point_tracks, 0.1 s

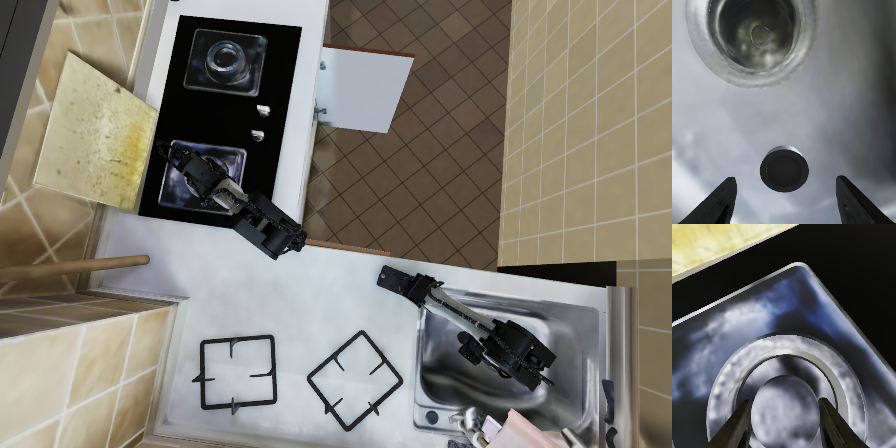R -426 -163 1039, -54 -30 79, 62 -78 12, 46. L 479 419 1150, 17 29 94, -64 76 -12, 70. Camera 1070, 0 -15 -99
0: (210.5, 180.0, 0.945)
1: (194.4, 180.6, 1.035)
2: (208.4, 164.7, 1.043)
10: (481.2, 345.8, 1.037)
11: (465.2, 354.1, 1.144)
12: (480.4, 333.5, 1.155)

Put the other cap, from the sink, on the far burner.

0: (210.4, 180.0, 0.944)
1: (199.1, 175.2, 1.037)
2: (203.7, 170.0, 1.040)
10: (477.9, 343.3, 1.044)
11: (461.0, 350.3, 1.154)
12: (475.7, 329.7, 1.164)
